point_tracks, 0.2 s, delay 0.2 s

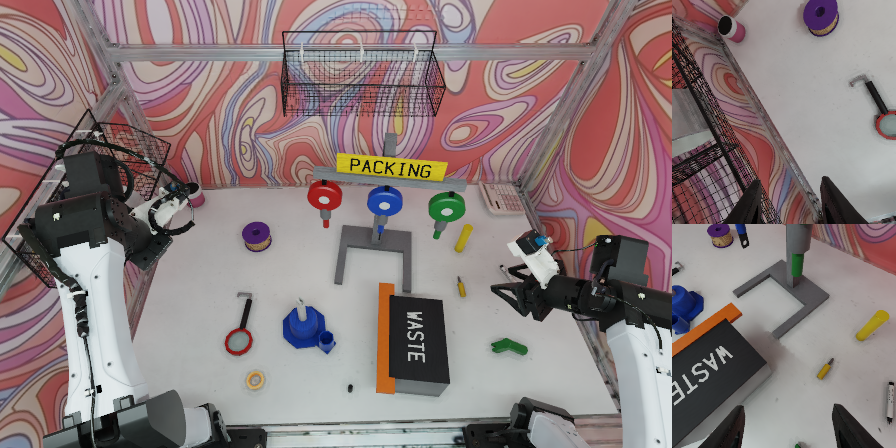R 325 108 706, -52 -7 85, 76 -50 42, 57. L -332 32 668, -13 14 98, 79 61 2, 39. Camera 872, 0 -63 -78
0: (572.2, 294.8, 0.604)
1: (493.9, 292.2, 0.690)
2: (516.7, 269.3, 0.722)
10: (124.1, 233.9, 0.551)
11: (165.8, 251.4, 0.669)
12: (139.6, 231.5, 0.668)

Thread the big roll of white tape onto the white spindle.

0: (572.2, 294.8, 0.604)
1: (493.9, 292.2, 0.690)
2: (516.7, 269.2, 0.722)
10: (83.0, 216.0, 0.522)
11: (125.1, 224.5, 0.644)
12: (86.9, 213.8, 0.627)
